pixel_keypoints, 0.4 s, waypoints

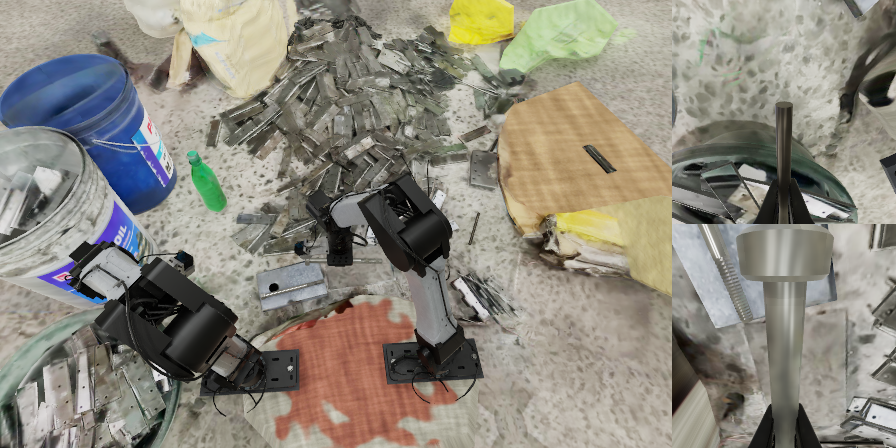R 11 101 951, 2 53 85, 0 -85 53, 14. L -375 193 763, 0 51 86, 86 43 -26, 9. Camera 959, 0 -51 -86

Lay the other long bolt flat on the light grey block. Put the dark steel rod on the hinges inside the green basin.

R461528489467564495466554487 L245668397288685419278685409
